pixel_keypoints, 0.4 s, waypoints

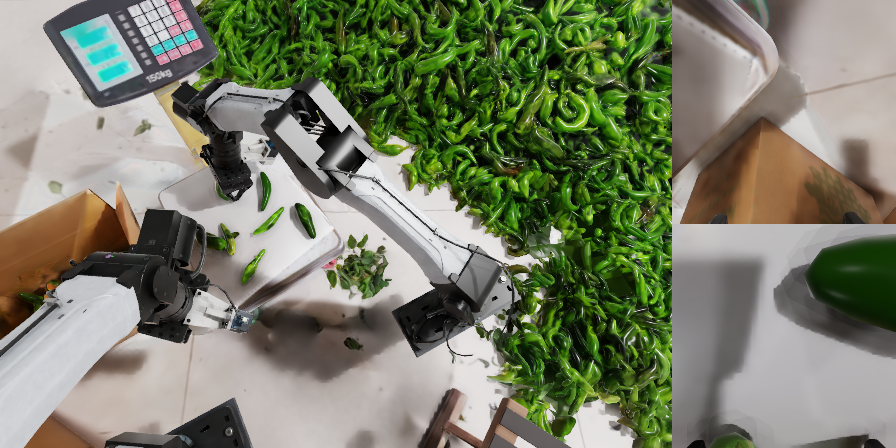R -240 -87 811, -20 50 84, 52 79 -34, 69. L -252 145 611, -17 34 92, -24 89 -38, 52. Camera 830, -1 -38 -93

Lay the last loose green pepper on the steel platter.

R387364421380399436401453427 L333612500342663499361596502
